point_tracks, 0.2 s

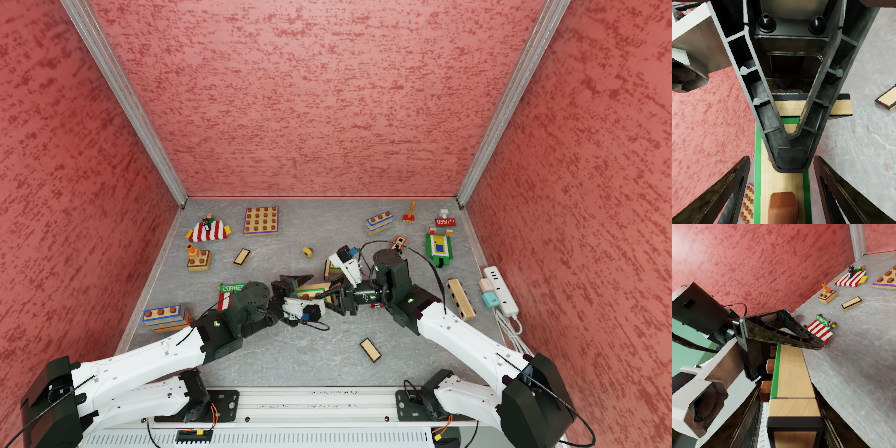R -36 171 715, -97 12 22, 19 -24 95, 43. L -62 165 746, 73 -25 64, 17 97 19, 67. Camera 893, 1 -63 -77
0: (370.7, 291.6, 0.688)
1: (318.0, 301.3, 0.685)
2: (324.1, 289.1, 0.745)
10: (270.0, 310.8, 0.669)
11: (314.6, 305.6, 0.754)
12: (308.3, 273.7, 0.737)

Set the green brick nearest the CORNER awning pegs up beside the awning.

0: (370.7, 291.6, 0.688)
1: (318.6, 299.9, 0.691)
2: (323.5, 290.3, 0.738)
10: (270.0, 310.8, 0.669)
11: (313.2, 298.3, 0.750)
12: (309.8, 281.3, 0.741)
